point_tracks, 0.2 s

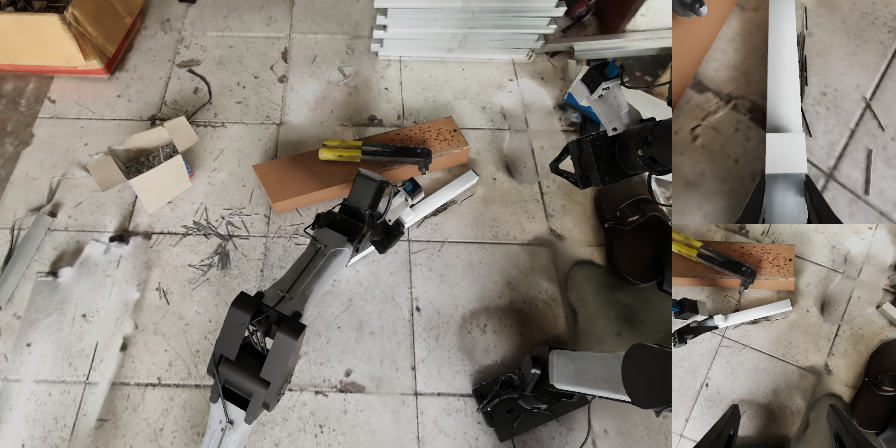R 352 -92 604, -17 -1 98, 94 -30 16, 64. L 128 0 874, 58 -2 82, 56 73 -38, 24. Camera 814, 0 -43 -90
0: (652.5, 146.8, 0.486)
1: (552.0, 168.9, 0.597)
2: (600.1, 153.0, 0.611)
10: (367.3, 225.3, 0.775)
11: (403.0, 231.9, 0.865)
12: (390.1, 216.5, 0.882)

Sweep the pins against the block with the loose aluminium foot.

0: (652.5, 146.8, 0.486)
1: (551.8, 169.0, 0.597)
2: (600.2, 153.0, 0.611)
10: (356.7, 218.4, 0.805)
11: (387.5, 222.6, 0.901)
12: (381.8, 216.2, 0.909)
